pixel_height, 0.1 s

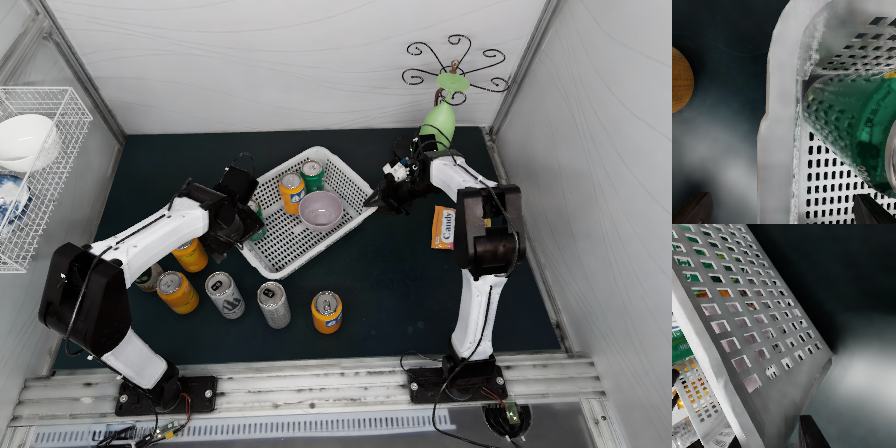R 91 802 569, -73 68 7, 67 73 -12, 21. L -231 792 465, -7 95 30, 76 -15 64, 81. Camera 892, 0 84 54, 100 0 0

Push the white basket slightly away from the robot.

R367202095502500506479 L237241097498500499501
